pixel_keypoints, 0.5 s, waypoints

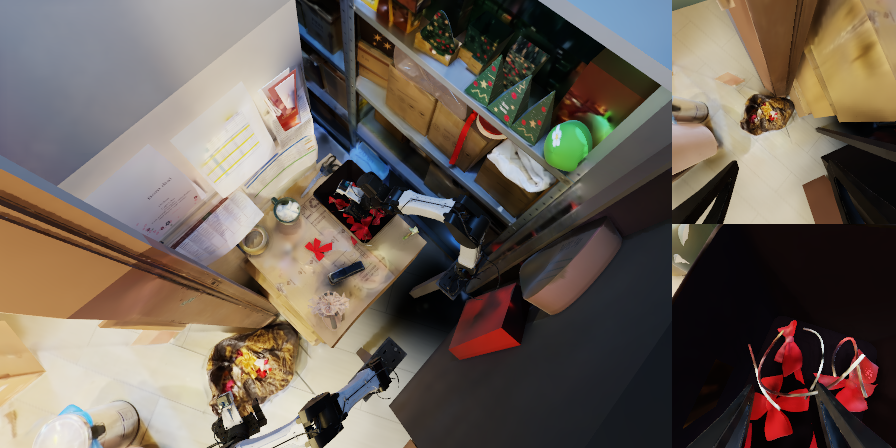R 49 -70 1360, -60 8 79, 40 -83 39, 62. L -286 556 1122, -19 -21 96, 92 -39 9, 95. Camera 1351, 0 -27 -96

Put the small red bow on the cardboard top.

R527466531501482531509460526
